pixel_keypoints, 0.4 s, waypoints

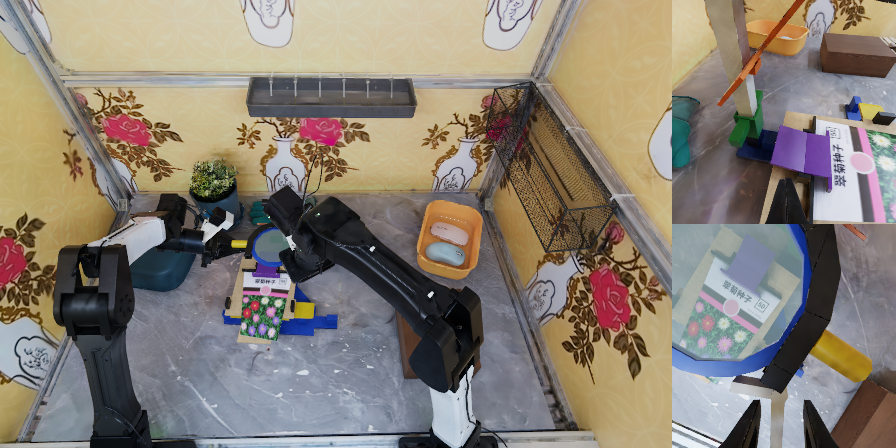R -61 91 802, -14 36 92, 86 -42 29, 30. L -235 60 950, 92 16 37, 13 74 -66, 0. Camera 902, 1 -65 -76

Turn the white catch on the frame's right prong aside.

R477540495458574494482556497 L355525500406541500406531500
